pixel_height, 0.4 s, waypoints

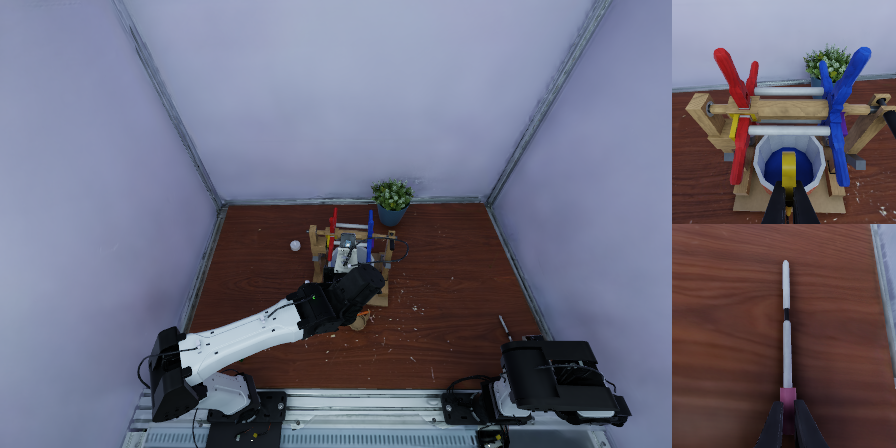R 502 873 207, 4 72 69, 99 -12 6, 11. L 15 609 383, 9 41 91, 99 1 -10, 8. Camera 895, -2 77 64, 100 3 0

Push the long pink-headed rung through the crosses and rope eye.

R529359051500500500489 L348260286500500500492
